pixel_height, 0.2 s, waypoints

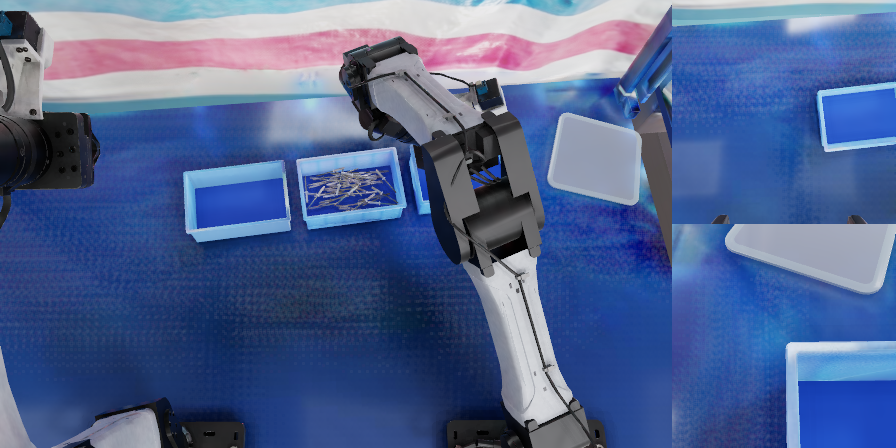R 186 812 429, 77 64 9, 12 -1 -99, 46. L -275 540 279, -1 88 47, 100 1 1, 51. Camera 851, -1 94 35, 100 1 0

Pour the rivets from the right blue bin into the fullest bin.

R475133068500495495506 L066150311500500500501
